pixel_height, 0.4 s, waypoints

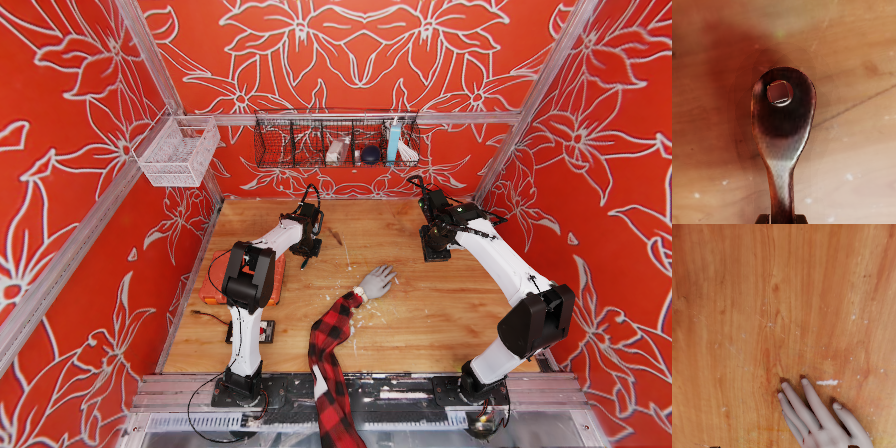R 282 695 473, 7 95 29, 5 29 -96, 56. L -103 843 561, 5 97 24, 97 1 -23, 11. Camera 882, 0 77 64, 100 0 0

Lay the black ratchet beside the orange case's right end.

R428250187500500500501 L303271061512470498489
